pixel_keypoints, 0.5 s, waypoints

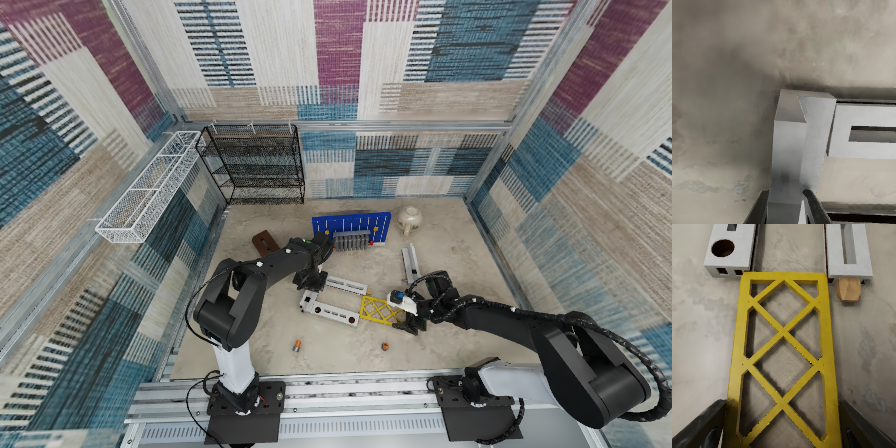R 199 293 768, -64 36 68, 25 -74 62, 77. L -82 223 814, 0 62 79, 97 20 -15, 26. Camera 799, -1 -63 -77

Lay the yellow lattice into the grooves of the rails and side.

R591626501557644521559618487 L474575506485601503470595505
